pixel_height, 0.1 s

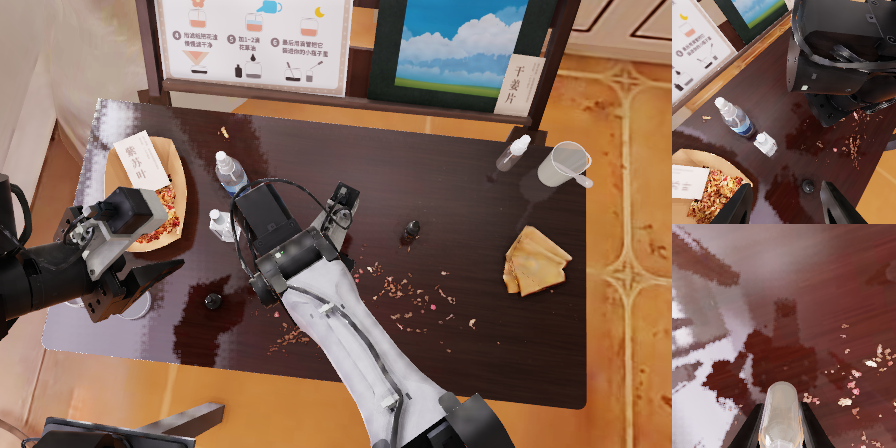R -25 729 128, 11 97 24, 89 1 -45, 25. L -193 553 116, 63 68 38, 53 -1 -85, 50. Camera 760, 0 97 25, 100 0 0

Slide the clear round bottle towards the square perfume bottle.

R321265032499502499496 L161246206500500500501
